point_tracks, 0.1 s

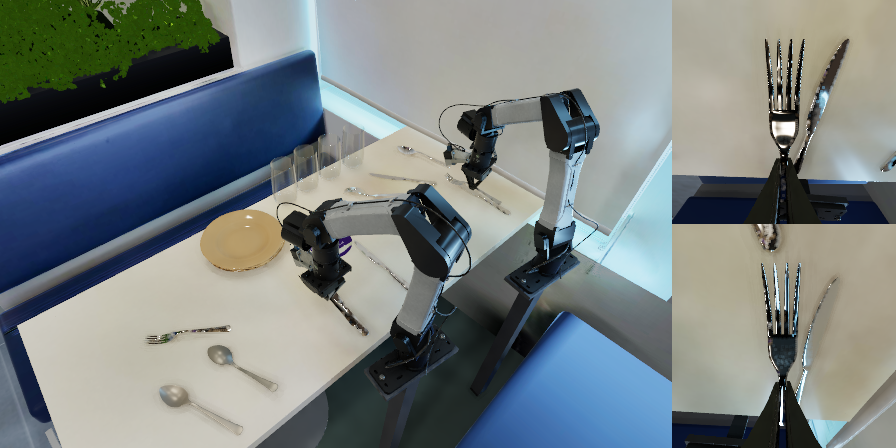R 425 -118 1315, 1 71 70, 66 -53 53, 7. L -20 169 1008, 1 72 69, 72 -49 49, 7. Camera 901, 0 -71 -71
0: (482.0, 153.6, 1.231)
1: (471.1, 187.9, 1.308)
2: (475.3, 183.7, 1.322)
10: (326.1, 261.9, 0.925)
11: (331.7, 291.9, 1.015)
12: (323.5, 298.4, 1.002)

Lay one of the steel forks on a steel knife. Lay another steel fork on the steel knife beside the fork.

0: (489.1, 156.1, 1.242)
1: (478.4, 189.3, 1.321)
2: (482.0, 186.4, 1.331)
10: (334.4, 262.9, 0.945)
11: (338.9, 293.4, 1.032)
12: (332.4, 297.7, 1.024)
